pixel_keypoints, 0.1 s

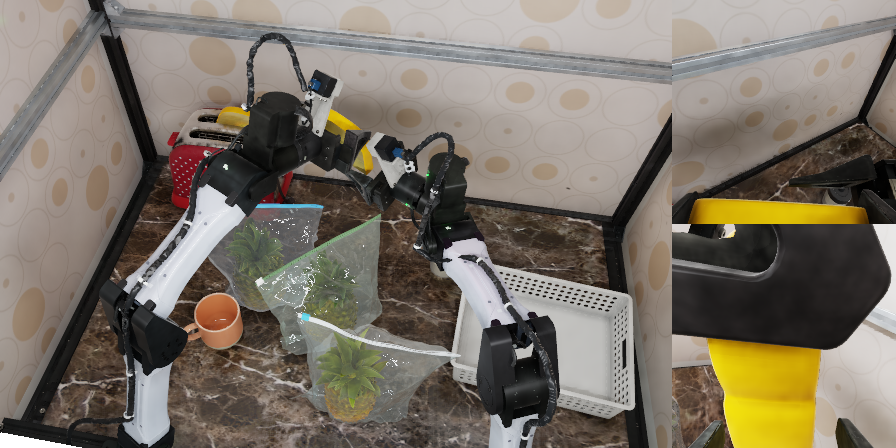R 44 -116 1105, -77 -49 41, 61 -75 24, 64. L 10 -167 1041, 61 -41 68, 77 50 -40, 91. Camera 1168, 1 -62 -79

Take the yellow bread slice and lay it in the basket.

R578449500511424501535380498 L459386501531374502483333501
